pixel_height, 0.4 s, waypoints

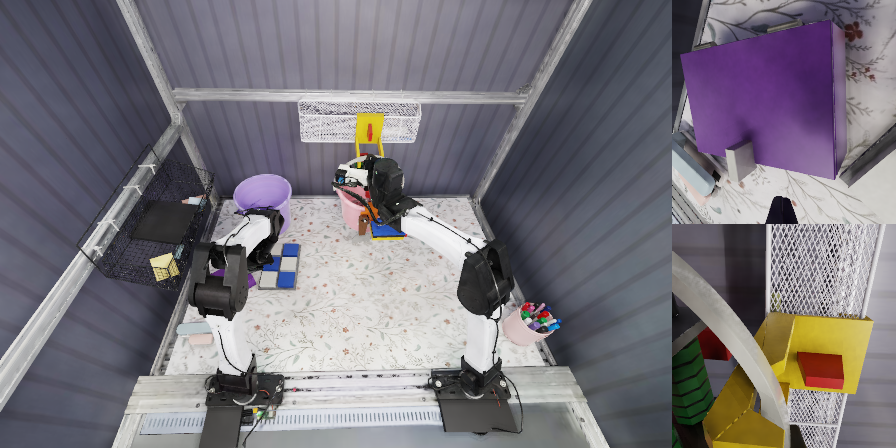R 109 514 694, -10 3 99, -3 -100 3, 8. L -283 777 456, -52 85 -9, 73 50 47, 0. Camera 878, 1 76 64, 100 -1 0

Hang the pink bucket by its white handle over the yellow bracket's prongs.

R369167333494500497492 L247271101500499500500
